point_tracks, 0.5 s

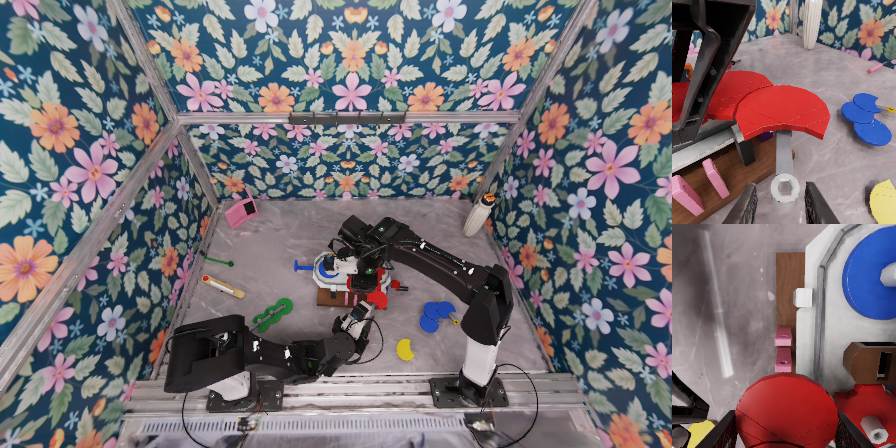R 64 171 798, -19 61 77, 10 -76 64, 59. L 86 262 772, 61 -39 69, 77 50 -40, 31. Camera 883, 0 -64 -77
0: (369.6, 261.5, 0.707)
1: (357.3, 294.9, 0.773)
2: (358.7, 270.6, 0.824)
10: (341.0, 346.1, 0.689)
11: (373.8, 322.2, 0.762)
12: (359.0, 310.8, 0.783)

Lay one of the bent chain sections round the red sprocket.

0: (370.0, 261.7, 0.708)
1: (358.2, 293.7, 0.778)
2: (359.5, 271.5, 0.824)
10: (342.1, 345.2, 0.686)
11: (375.5, 320.7, 0.756)
12: (360.5, 309.3, 0.777)
